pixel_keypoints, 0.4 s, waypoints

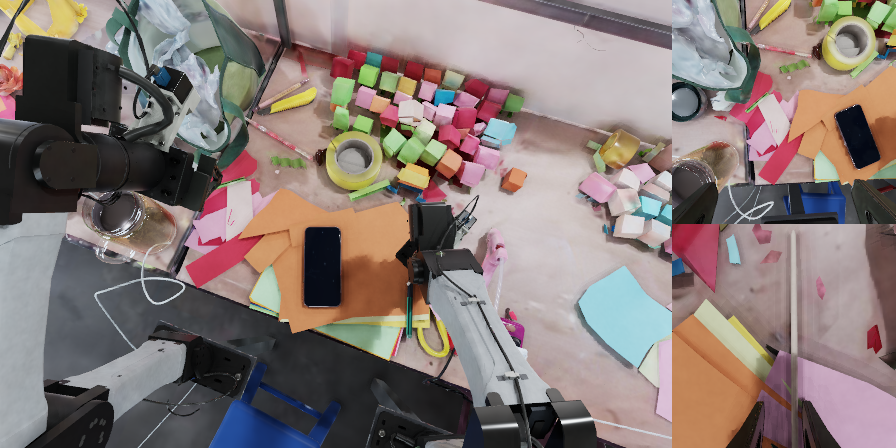R 182 69 741, 20 2 98, 73 66 -16, 29. L -207 -77 504, 17 -12 98, 93 36 -12, 92. Camera 768, 0 -27 -96

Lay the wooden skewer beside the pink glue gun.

R593559517582545514598566514 L288411500
